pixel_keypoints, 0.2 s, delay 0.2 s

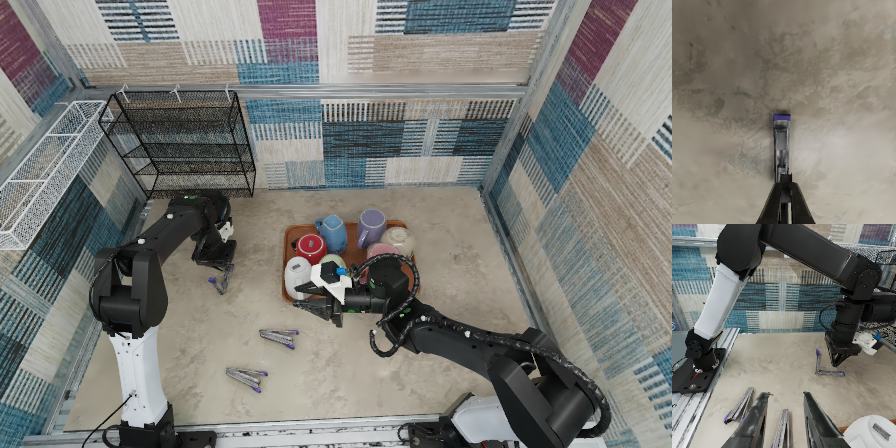R -73 146 727, -99 -1 12, 8 -78 62, 28. L -306 118 980, 3 62 78, 100 4 -7, 7. Camera 883, -2 -64 -77

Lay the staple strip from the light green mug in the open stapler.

R522613502461631494464595501 L376529512392568509385567508
